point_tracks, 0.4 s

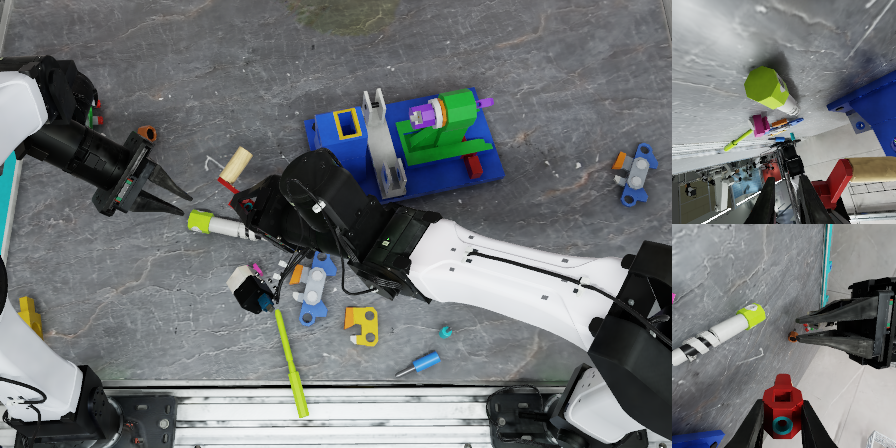R -110 -21 726, -74 -18 64, -54 -40 -74, 26. L -207 -29 762, 70 42 58, 51 -86 1, 18. Camera 815, 1 -32 -95
0: (317.8, 224.3, 0.649)
1: (260.1, 215.0, 0.743)
2: (235.6, 199.4, 0.709)
10: (91.5, 157.5, 0.692)
11: (185.2, 189.4, 0.762)
12: (170.3, 214.4, 0.762)

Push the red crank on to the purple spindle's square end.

0: (356.1, 188.9, 0.597)
1: (286.2, 180.1, 0.686)
2: (275.9, 170.5, 0.673)
10: (91.5, 157.6, 0.693)
11: (185.3, 189.4, 0.762)
12: (170.3, 214.6, 0.762)
